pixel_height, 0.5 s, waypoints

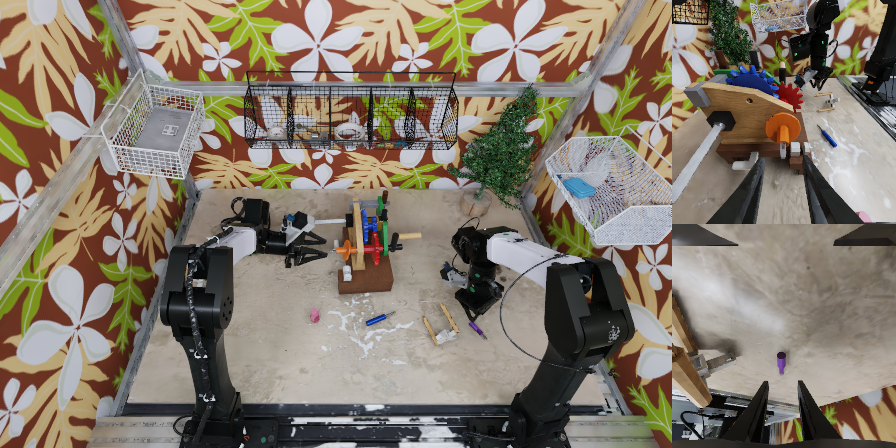R 357 820 392, 16 96 -21, 82 -1 57, 31. L -35 720 524, 97 25 7, 7 1 -100, 36. Camera 874, 0 77 64, 100 0 0

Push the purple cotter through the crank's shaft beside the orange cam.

R476326013499500500501 L322248154500499500501
